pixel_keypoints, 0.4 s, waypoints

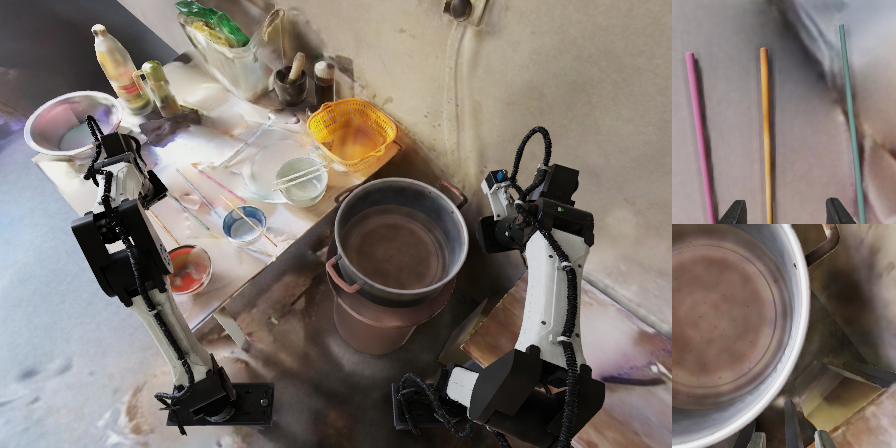R 305 19 772, -8 5 100, 98 -15 9, 24. L -476 -58 967, -26 19 95, 73 -60 32, 39. Camera 877, 2 -52 -86

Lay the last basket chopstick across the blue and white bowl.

R683514488636517488660511490 L303447506324454507301476503
